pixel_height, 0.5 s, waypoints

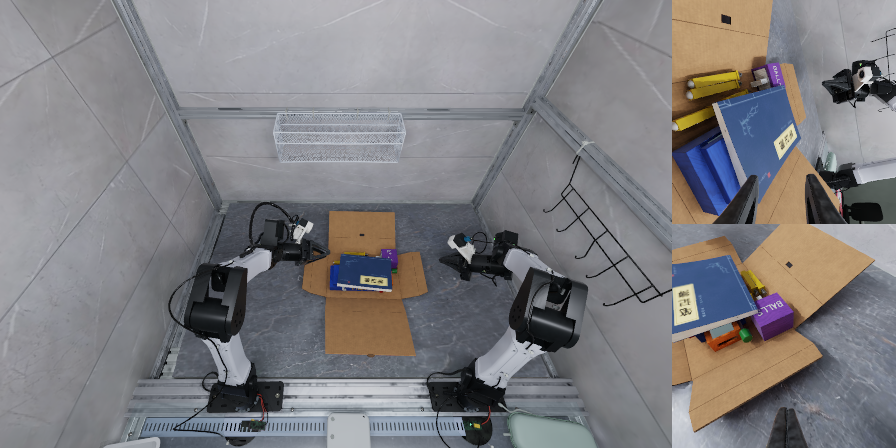R 364 775 488, -75 51 42, 51 3 86, 0. L -32 751 496, 93 32 16, 35 -89 -28, 32. Camera 889, 1 77 64, 100 -1 0

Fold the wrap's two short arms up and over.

R443260114500500500500 L314260114526516518468
